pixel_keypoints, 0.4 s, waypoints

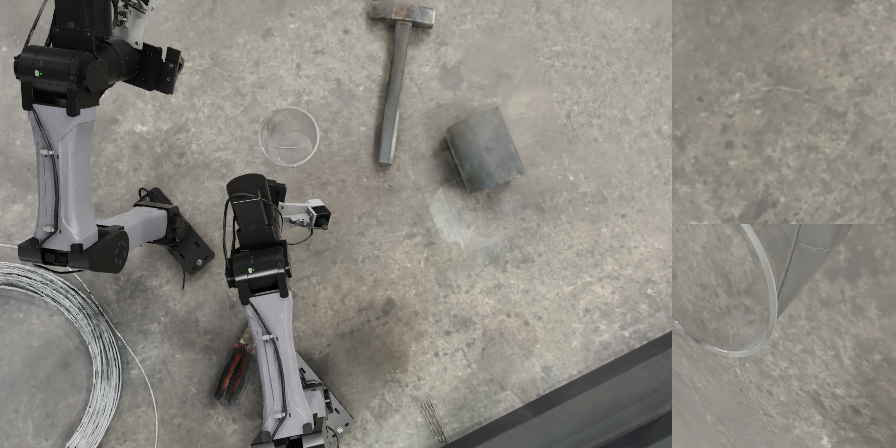R -130 -66 916, -11 -54 84, -23 83 50, 12. L -297 -274 837, 15 -39 91, 94 33 -1, 92. Camera 1134, 0 -5 -100

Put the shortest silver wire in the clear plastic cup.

R424499490426432490424451488 L277259500
